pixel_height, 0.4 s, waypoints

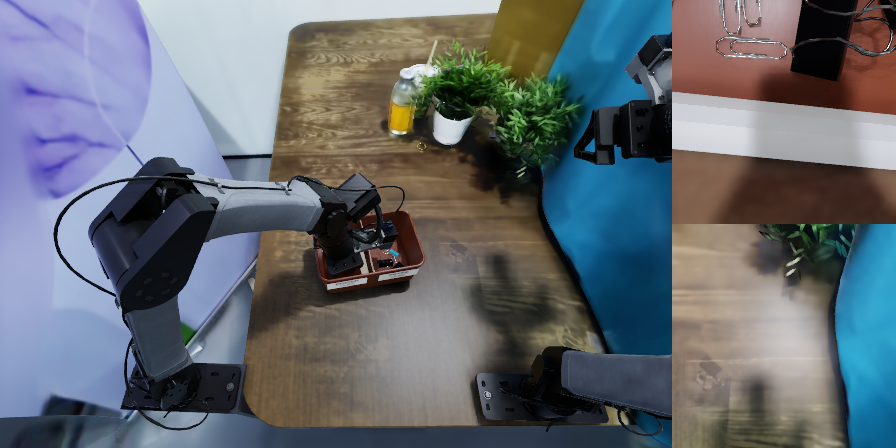R 373 345 337, 2 87 49, 100 0 -3, 89. L -2 647 318, 18 98 4, 27 -1 -96, 8. Camera 667, -4 84 55, 100 4 0

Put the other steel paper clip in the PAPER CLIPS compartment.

R616150322500500500501 L357248068507501490497
